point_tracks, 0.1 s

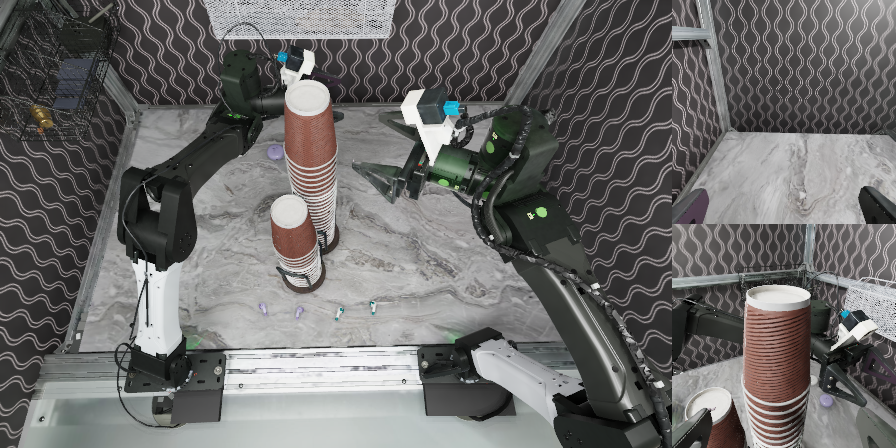R 55 -118 512, -89 -36 27, 44 -81 38, 90. L 0 -252 710, 100 -5 4, 6 90 -44, 90. Camera 830, 0 -43 -90
0: (455.8, 168.6, 0.480)
1: (358.1, 171.4, 0.491)
2: (388.6, 116.0, 0.533)
10: (275.9, 100.6, 0.705)
11: (337.8, 119.1, 0.685)
12: (334.3, 78.5, 0.734)

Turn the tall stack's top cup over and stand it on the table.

0: (447.3, 165.6, 0.476)
1: (349.0, 168.6, 0.487)
2: (380.3, 113.6, 0.530)
10: (277.1, 100.3, 0.708)
11: (339.1, 118.5, 0.688)
12: (335.1, 78.3, 0.737)
